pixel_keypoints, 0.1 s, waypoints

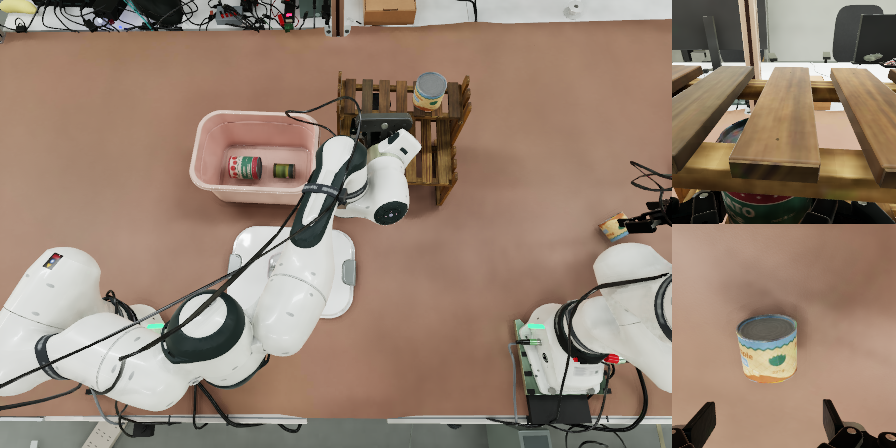R 744 -24 1006, -16 -1 99, -88 45 -14, 90. L 102 -286 1033, -2 -76 65, 100 -2 0, 62. Camera 1063, -1 -33 -94

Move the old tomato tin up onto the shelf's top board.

R842484501810471501777500500 L540412458545364462528365462
